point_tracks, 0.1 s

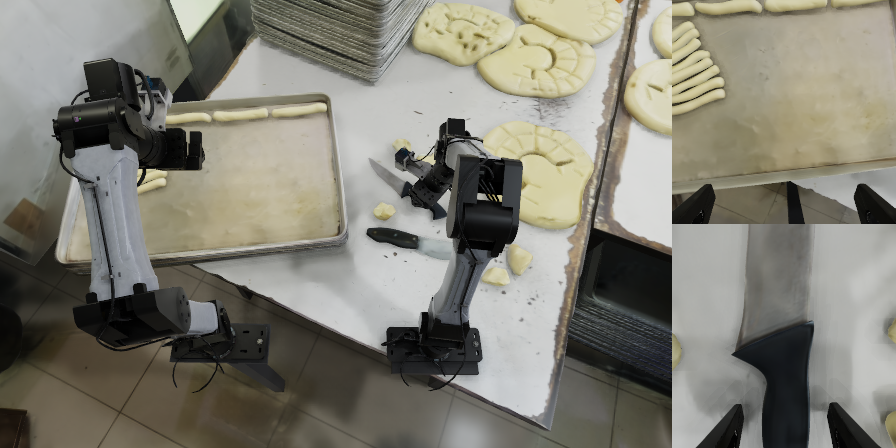R 221 -73 1051, -17 30 94, 66 -67 34, 57. L -295 -124 752, 2 -1 100, 100 0 -2, 94. Camera 925, -1 -46 -89
0: (441.5, 176.2, 0.938)
1: (413.2, 205.5, 1.038)
2: (431.2, 186.0, 1.064)
10: (142.5, 144.6, 0.632)
11: (205.9, 156.3, 0.751)
12: (144.1, 156.8, 0.753)

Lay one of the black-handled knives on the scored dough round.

0: (441.6, 177.0, 0.940)
1: (417.8, 202.1, 1.045)
2: (428.0, 191.3, 1.059)
10: (142.5, 144.6, 0.632)
11: (206.0, 156.2, 0.751)
12: (144.0, 156.7, 0.753)
